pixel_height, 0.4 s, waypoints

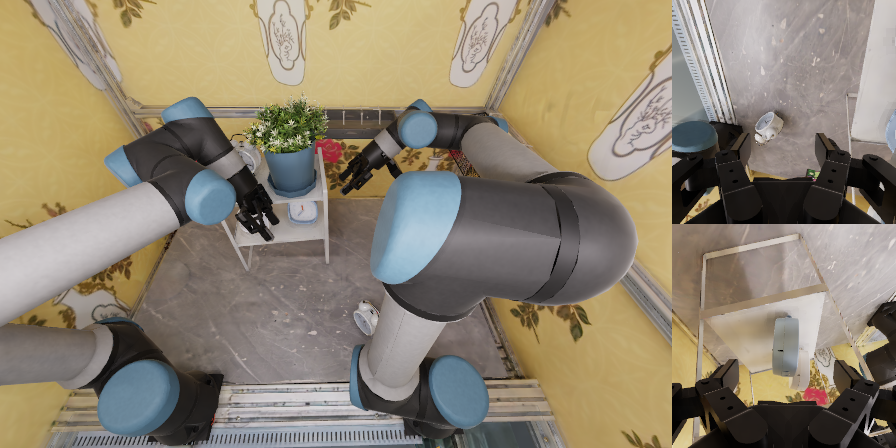R 23 502 581, -71 68 -18, 3 -22 -97, 85. L -156 473 389, 42 88 -23, 0 25 97, 59. Camera 799, 0 76 65, 100 -1 0

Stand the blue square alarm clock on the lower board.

done
